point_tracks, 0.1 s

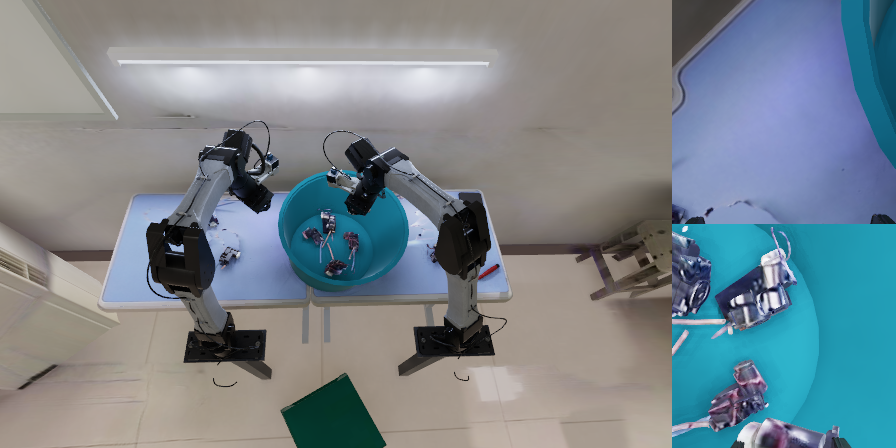R 56 -51 1011, -26 36 89, 47 -76 45, 39. L -223 -68 986, 14 30 95, 78 56 -29, 75. Camera 991, 2 -49 -87
0: (369.4, 187.6, 0.904)
1: (350.6, 214.2, 0.998)
2: (359.6, 199.1, 1.024)
10: (240.6, 182.6, 0.873)
11: (269.5, 209.1, 0.973)
12: (245.4, 191.1, 1.000)

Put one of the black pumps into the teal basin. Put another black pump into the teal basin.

0: (362.7, 196.1, 0.932)
1: (348.8, 216.6, 1.035)
2: (351.8, 211.5, 1.044)
10: (227.0, 185.2, 0.878)
11: (256.4, 213.8, 0.974)
12: (235.7, 193.6, 1.006)
